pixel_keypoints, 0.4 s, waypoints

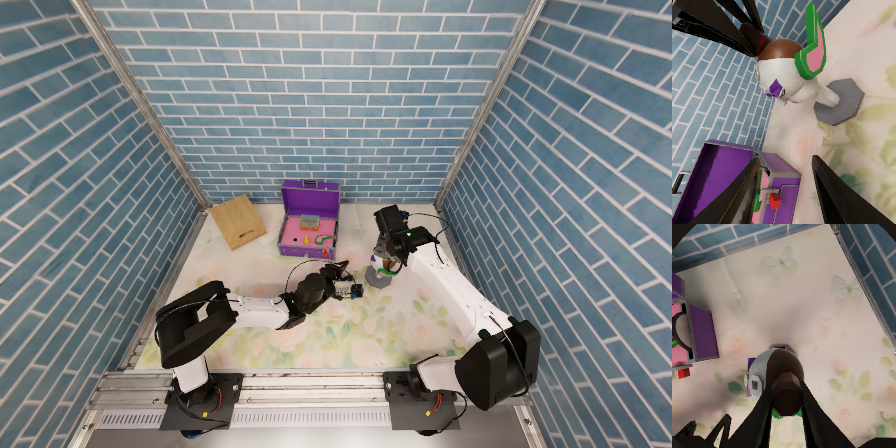R 180 84 722, 17 15 97, 94 26 -21, 28. L 39 154 752, 65 -39 65, 23 92 31, 53. Camera 801, 1 -64 -77

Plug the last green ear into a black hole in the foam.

R559536500550537499561541502 L507619516534593496535576442
